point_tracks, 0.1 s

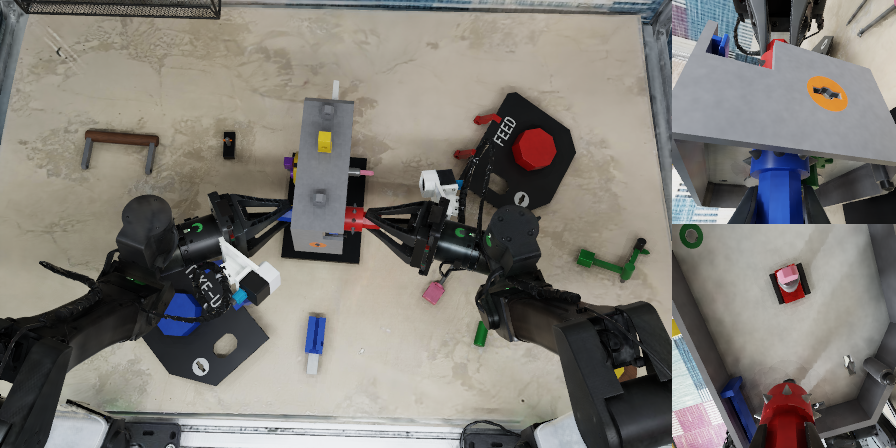R 55 -4 885, -95 -28 16, -4 59 81, 22. L -77 -15 889, 91 -32 27, -3 59 81, 22. Camera 1002, 1 -30 -95
0: (462.7, 246.0, 0.866)
1: (378.0, 211.9, 0.868)
2: (375.2, 229.9, 0.902)
10: (195.1, 241.5, 0.857)
11: (280.5, 222.3, 0.906)
12: (279.4, 203.9, 0.872)

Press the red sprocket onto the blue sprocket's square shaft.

0: (462.1, 247.3, 0.867)
1: (376.8, 217.9, 0.878)
2: (375.5, 226.6, 0.894)
10: (194.9, 240.5, 0.857)
11: (279.8, 216.1, 0.897)
12: (279.3, 207.3, 0.881)
